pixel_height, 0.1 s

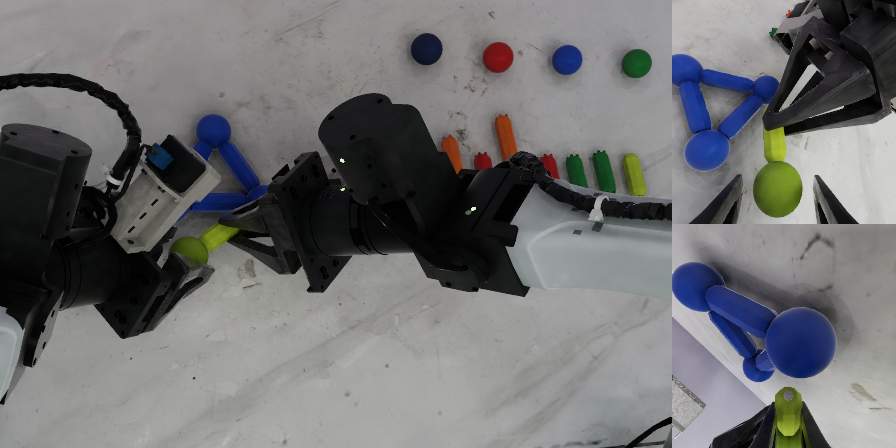R 104 684 272, -67 73 15, 49 59 -64, 16. L 59 677 239, 72 60 36, 61 -29 -74, 50. Camera 728, 25 89 37, 96 -27 0

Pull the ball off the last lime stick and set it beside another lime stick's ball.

R236227044500500500484 L182253052501500500460
